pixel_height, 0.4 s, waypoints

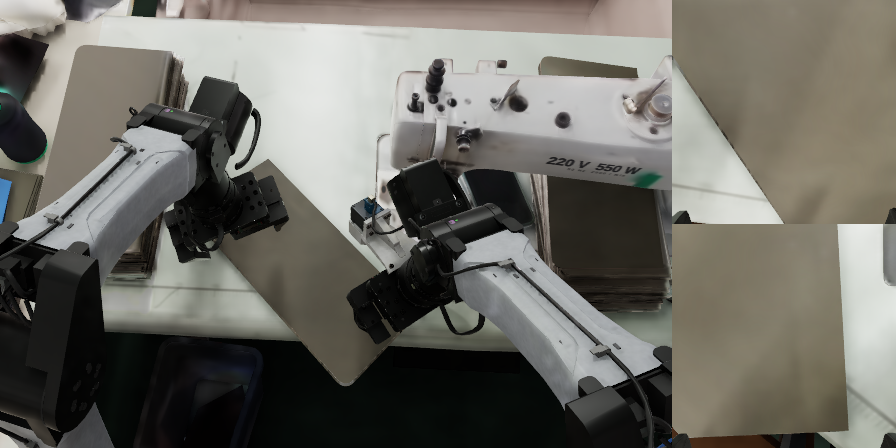R 70 761 246, -26 96 7, 81 18 56, 95. L -124 758 332, 14 99 1, 92 -13 36, 95. Camera 822, 0 91 42, 100 0 0

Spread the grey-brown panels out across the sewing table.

R386302036504501501500 L244239037504500499500
